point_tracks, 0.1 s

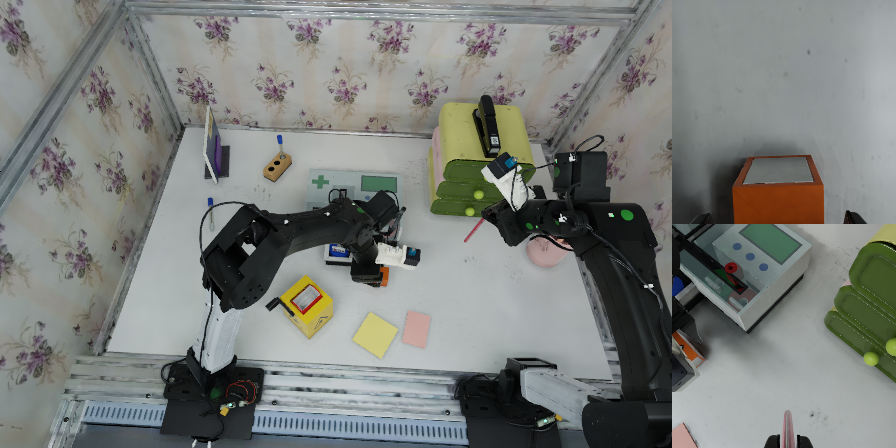R 291 -21 751, -39 -8 92, 80 -52 29, 6. L 97 116 940, 34 56 76, -15 83 -54, 59. Camera 885, 1 -54 -84
0: (544.5, 217.3, 0.641)
1: (484.6, 216.6, 0.748)
2: (494.2, 209.4, 0.755)
10: (362.6, 247.0, 0.849)
11: (375.4, 288.3, 0.919)
12: (378.7, 258.3, 0.961)

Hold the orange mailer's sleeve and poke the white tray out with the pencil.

0: (544.5, 217.4, 0.641)
1: (485.7, 215.8, 0.748)
2: (493.0, 210.4, 0.754)
10: (362.2, 248.6, 0.853)
11: (374.9, 289.2, 0.923)
12: (377.5, 259.2, 0.966)
